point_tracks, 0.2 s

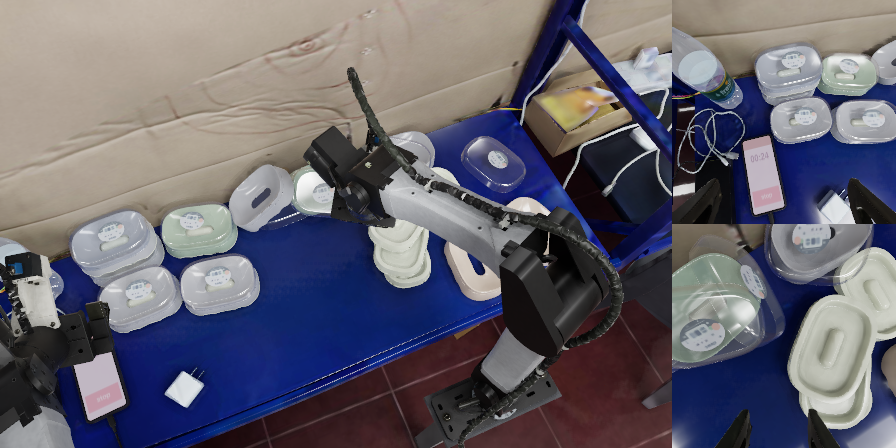R 50 -27 904, 5 7 100, 99 16 -7, 40. L -361 126 721, -15 -23 96, 98 -20 10, 91. Camera 922, 0 -46 -89
0: (365.6, 199.9, 0.785)
1: (348.1, 205.5, 0.906)
2: (383.1, 211.0, 0.902)
10: (33.5, 359.2, 0.605)
11: (110.8, 308.7, 0.727)
12: (26.6, 326.3, 0.715)

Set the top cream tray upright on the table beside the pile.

0: (384.3, 190.1, 0.794)
1: (371.2, 199.1, 0.917)
2: (404.0, 211.1, 0.906)
10: (33.6, 359.4, 0.605)
11: (110.4, 309.0, 0.727)
12: (27.0, 326.4, 0.715)
